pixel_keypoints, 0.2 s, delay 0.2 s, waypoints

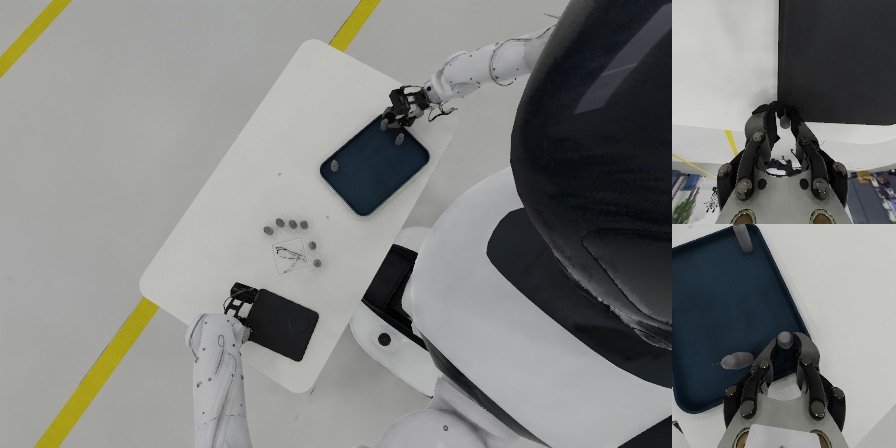R 161 -319 1012, -75 37 56, -33 -93 17, 19. L -262 302 915, -3 26 97, 95 29 -5, 14. Camera 972, 0 -18 -98

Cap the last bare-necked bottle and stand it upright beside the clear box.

R586316477553354480550346477 L393665462410661468402658467
